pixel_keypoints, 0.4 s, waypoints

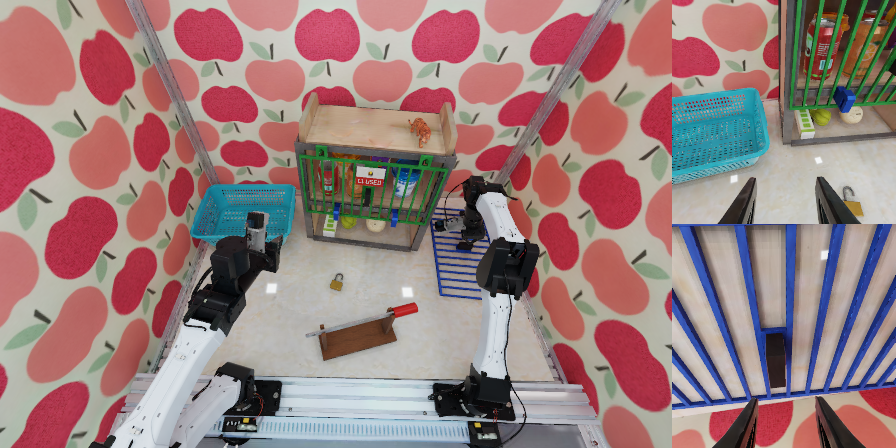R 471 44 976, 26 55 79, 11 -83 54, 43. L -166 36 714, 25 -50 83, 97 20 -16, 41. Camera 867, 0 -62 -78

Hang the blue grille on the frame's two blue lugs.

R635495499633536494631517492 L413564500449524499425516501
